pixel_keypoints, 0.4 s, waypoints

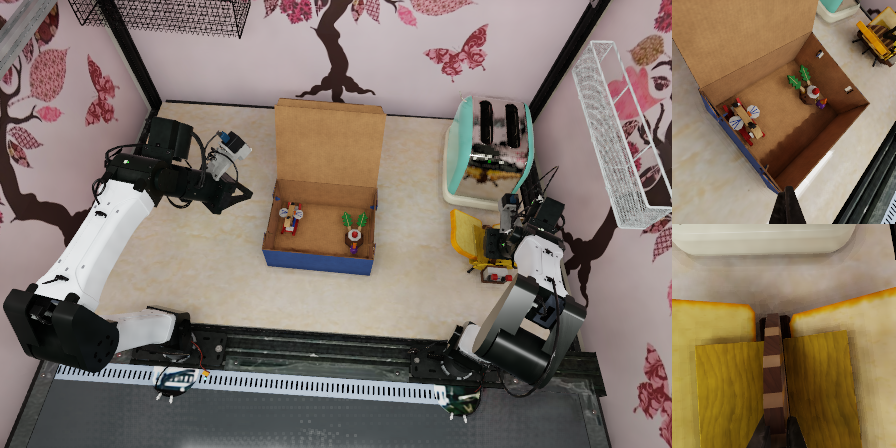R 383 46 954, 2 0 100, 100 7 -2, 9. L -184 -60 809, 65 10 75, 63 48 -61, 0. Camera 915, 2 -50 -87

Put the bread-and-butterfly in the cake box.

R693509427663508437672509437 L357441500
